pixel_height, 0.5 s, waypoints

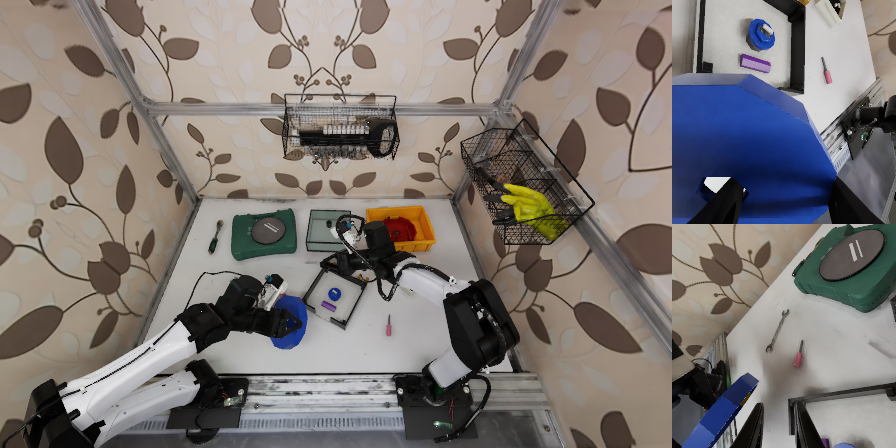R -29 709 428, -91 38 13, 37 65 67, 24. L -121 743 264, 70 70 17, 70 -61 -36, 60. Camera 885, 0 78 63, 100 0 0

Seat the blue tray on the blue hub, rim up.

R336272200546475532500 L308301190508500443490
